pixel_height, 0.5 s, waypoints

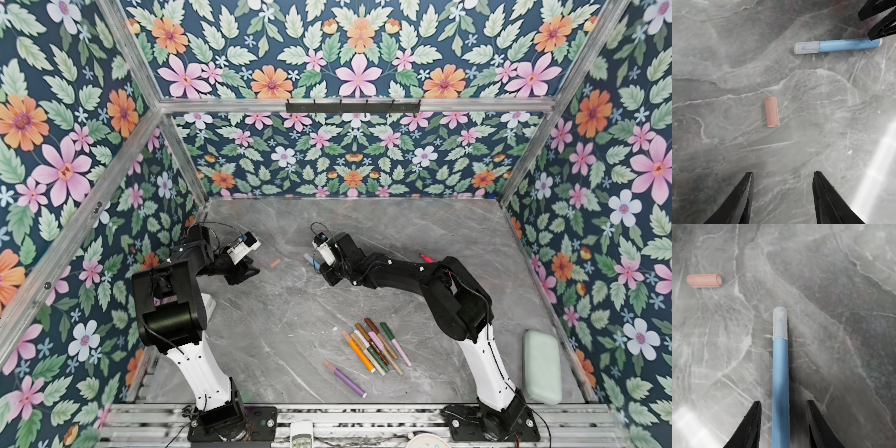R -37 860 532, -48 74 48, 73 2 69, 36. L -262 830 516, 58 72 39, 58 -3 -81, 41. Camera 903, -1 77 64, 100 1 0

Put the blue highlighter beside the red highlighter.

R325271015502498501499 L252267073500500500501
